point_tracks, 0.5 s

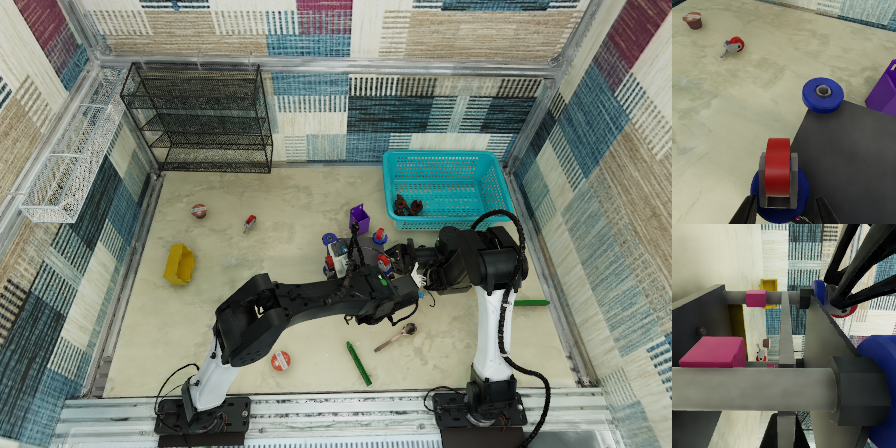R 107 93 1035, -100 3 -4, 1 -58 -81, 6. L 1 114 951, -40 -30 87, 89 -36 28, 33. Camera 982, 1 -57 -82
0: (424.0, 258.6, 1.039)
1: (377.3, 262.7, 1.045)
2: (378.2, 257.6, 1.024)
10: (358.8, 295.7, 0.847)
11: (346.1, 268.1, 0.959)
12: (326.2, 276.9, 0.944)

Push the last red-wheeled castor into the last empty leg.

0: (424.0, 258.6, 1.039)
1: (377.4, 262.2, 1.043)
2: (378.1, 258.2, 1.027)
10: (359.2, 280.7, 0.794)
11: (347.9, 248.7, 0.902)
12: (324.3, 252.3, 0.881)
